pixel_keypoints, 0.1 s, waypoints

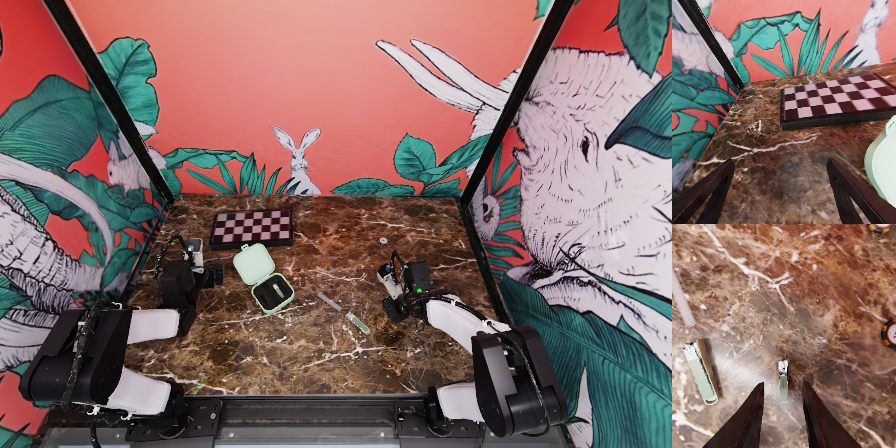R 158 233 886, -25 26 93, 86 -38 33, 37. L -391 104 892, -16 -46 87, 97 7 22, 91. Camera 869, 2 -64 -77

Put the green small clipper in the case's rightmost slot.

R573623516544631511562615515 L356593500
